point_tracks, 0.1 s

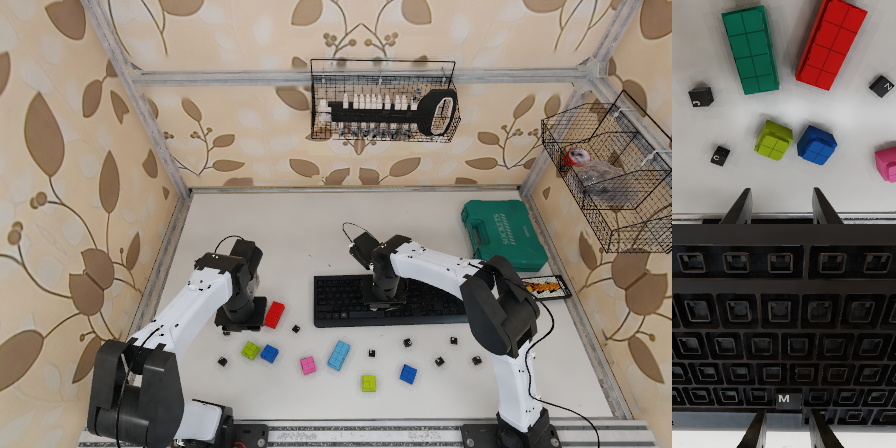R 115 214 948, 0 62 78, 100 -2 2, 26. L -201 239 840, 1 64 77, 100 0 -1, 36. Camera 905, -1 -63 -78
0: (385.2, 283.4, 0.853)
1: (371.5, 306.3, 0.947)
2: (389.2, 305.8, 0.948)
10: (237.7, 302.9, 0.748)
11: (261.1, 327.6, 0.840)
12: (236.7, 327.5, 0.840)

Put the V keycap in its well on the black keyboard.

0: (385.7, 281.3, 0.848)
1: (371.5, 303.3, 0.944)
2: (389.2, 303.0, 0.945)
10: (237.7, 302.9, 0.747)
11: (260.9, 327.7, 0.839)
12: (236.8, 327.6, 0.840)
